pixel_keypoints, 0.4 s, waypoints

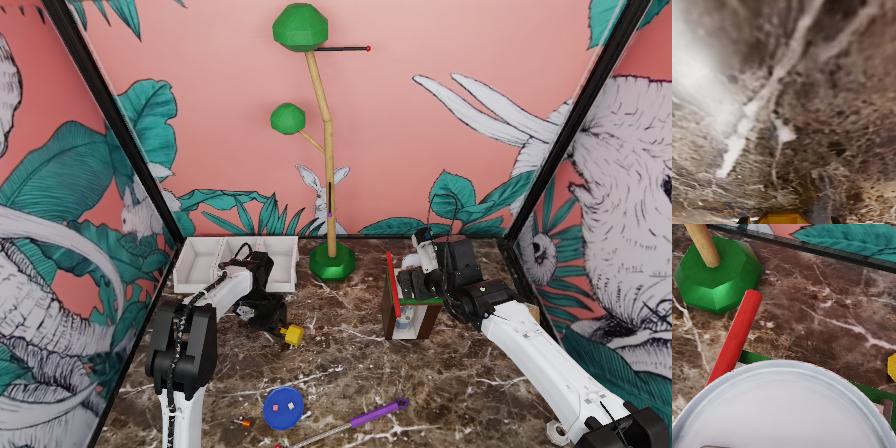R 193 118 788, -21 -3 98, 96 -22 19, 91. L -154 289 919, 33 73 60, 34 -68 65, 33. Camera 882, -1 -70 -71

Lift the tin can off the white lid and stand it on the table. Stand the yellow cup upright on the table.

R607589499560582499602564499 L424616501448645497440666502
